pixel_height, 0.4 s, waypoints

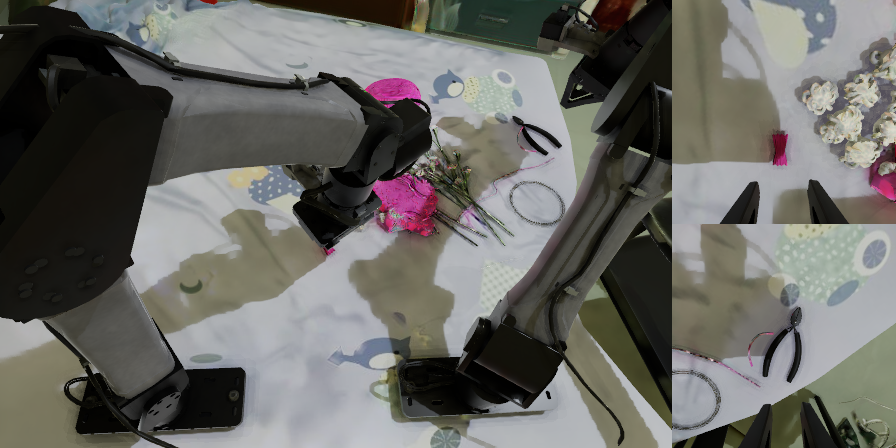R 404 442 527, -12 96 25, 64 -12 76, 23. L 1 501 297, -13 98 16, 77 0 63, 36. Camera 562, 2 85 52, 100 -2 0

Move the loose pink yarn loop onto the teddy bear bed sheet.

R572096120500500500499 L326242018500501499500
